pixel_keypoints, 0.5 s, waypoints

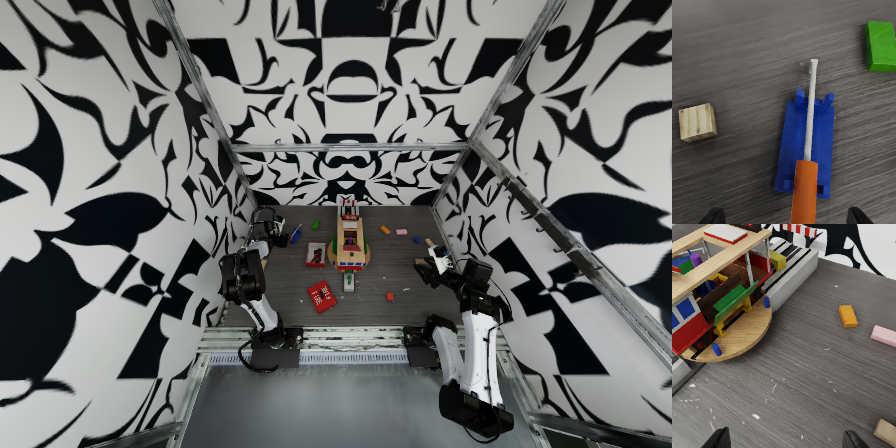R 330 152 728, -48 -30 82, 84 -42 34, 54. L -275 63 992, 21 -13 97, 96 23 -18, 60. Camera 904, 1 -62 -78

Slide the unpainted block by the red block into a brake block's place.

R616584500578567497593551503 L440535431450519456427530406
